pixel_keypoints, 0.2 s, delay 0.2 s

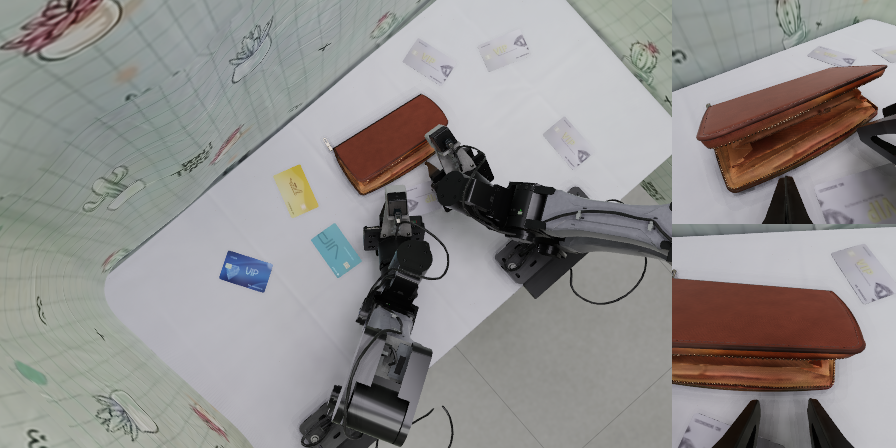R 182 -113 1254, -39 -52 76, 82 -58 3, 37. L 94 -48 1246, -6 -86 50, 100 -6 1, 0. Camera 1280, 0 -9 -100

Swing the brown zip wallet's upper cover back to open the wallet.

R639454500590418500614392500 L560548500559457498547458498
